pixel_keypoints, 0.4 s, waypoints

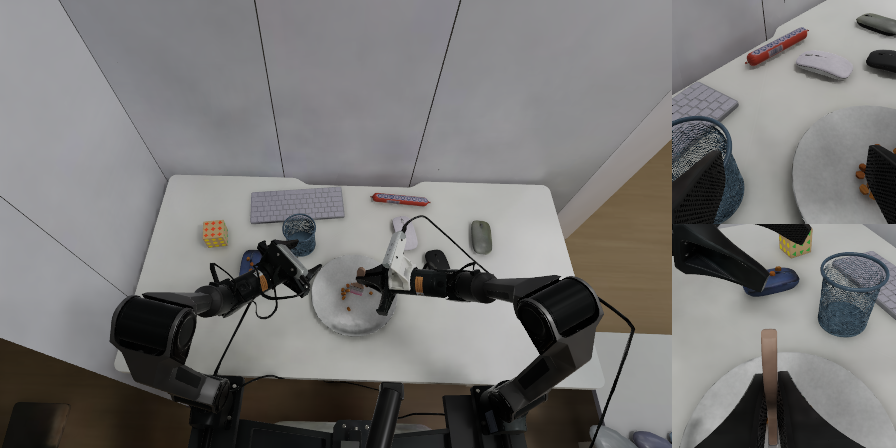R 61 125 936, -86 0 51, 31 -79 53, 5. L -74 77 959, 67 -33 67, 67 65 -35, 79. Camera 1029, 0 -50 -86

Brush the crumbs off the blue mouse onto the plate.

R576581487526575492530567490 L417590516465567535430538528
